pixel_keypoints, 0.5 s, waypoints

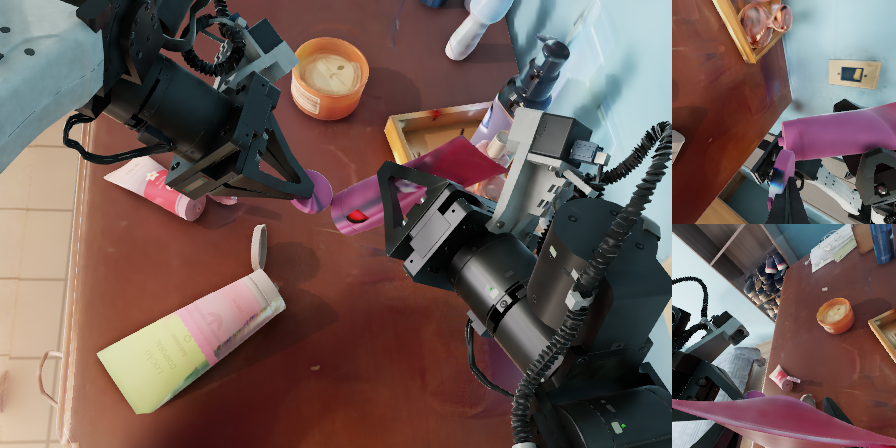R 62 -31 567, -46 -63 62, 67 20 71, 54. L -30 -31 582, 75 45 49, 63 -27 -73, 0. Camera 699, 15 -48 -86

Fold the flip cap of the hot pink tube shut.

R673594491556417496604445483 L335335525465443525451454524
